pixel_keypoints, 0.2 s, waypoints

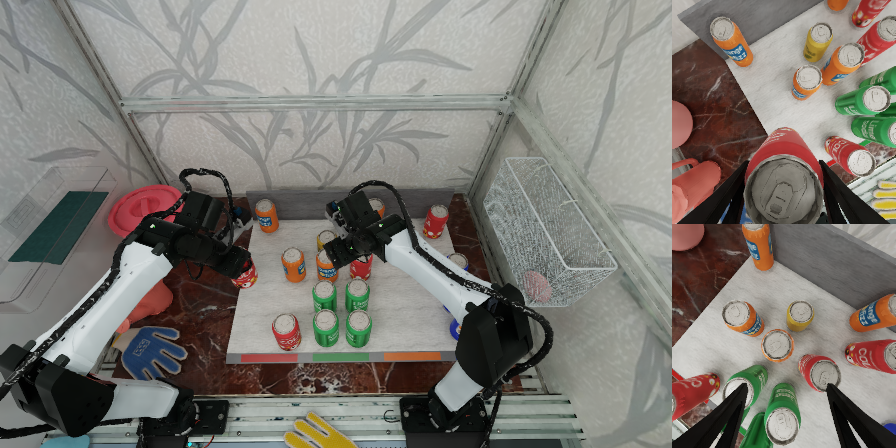R 17 63 821, -31 18 93, 82 -45 36, 80. L -239 86 763, 22 26 94, 87 39 -31, 65. Camera 877, -1 -64 -77

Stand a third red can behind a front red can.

R539506554507531554541510545 L366555451412578456391556457
